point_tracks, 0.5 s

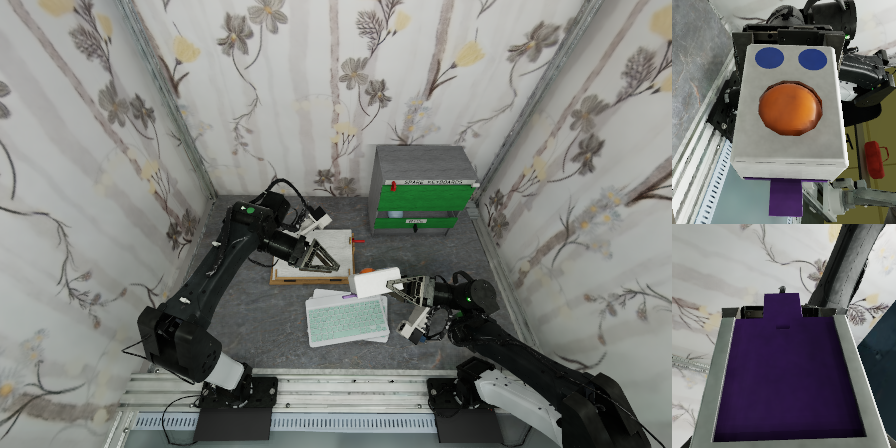R 115 137 619, -97 -20 -11, 15 -18 -97, 75. L -14 98 614, 91 41 5, 15 -20 -97, 95. Camera 878, 2 -63 -78
0: (436.2, 293.6, 0.633)
1: (380.5, 283.9, 0.665)
2: (394.3, 285.2, 0.573)
10: (280.6, 245.8, 0.607)
11: (333.4, 266.2, 0.558)
12: (326.9, 268.6, 0.669)

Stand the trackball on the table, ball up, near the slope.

0: (435.9, 293.1, 0.634)
1: (382.8, 283.8, 0.648)
2: (390.5, 284.3, 0.595)
10: (280.9, 245.4, 0.606)
11: (333.6, 265.5, 0.555)
12: (327.8, 268.1, 0.666)
